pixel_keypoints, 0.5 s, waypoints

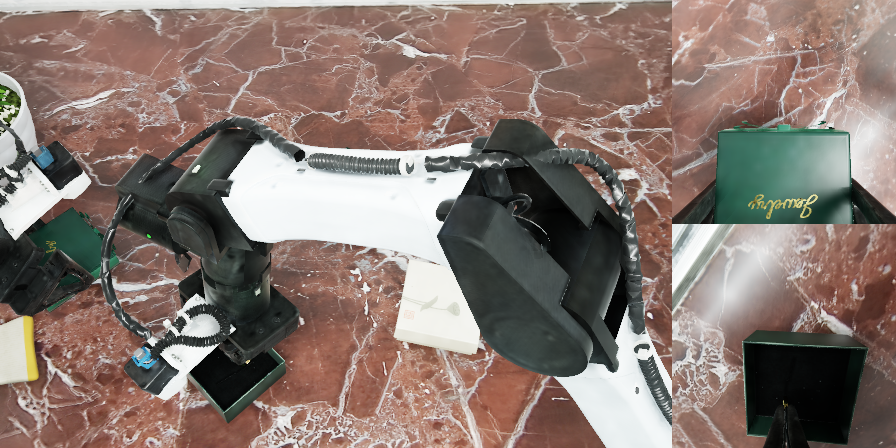R -95 129 726, -6 68 73, -71 -54 45, 2. L -292 33 758, 40 16 90, 69 59 -41, 84. Camera 727, 0 -55 -83

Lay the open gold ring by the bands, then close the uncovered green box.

R395557467398680474387663471 L134523500251591501200505499
